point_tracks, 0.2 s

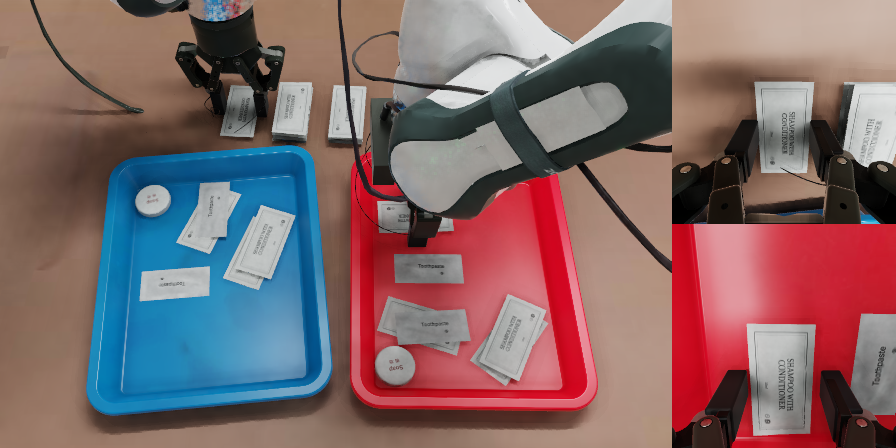R 101 -11 809, 2 51 86, 1 86 -51, 55. L -134 -167 902, 1 52 86, 100 6 -5, 45. Camera 702, -1 -51 -86
0: (425.4, 158.7, 0.706)
1: (413.5, 191.0, 0.828)
2: (417.6, 241.3, 0.789)
10: (227.7, 41.3, 0.799)
11: (264.0, 106.9, 0.900)
12: (218.3, 104.6, 0.904)

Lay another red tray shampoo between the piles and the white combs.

0: (425.6, 156.8, 0.704)
1: (413.5, 189.2, 0.827)
2: (417.7, 239.9, 0.788)
10: (227.7, 41.2, 0.799)
11: (260.1, 106.7, 0.901)
12: (221.9, 104.7, 0.904)
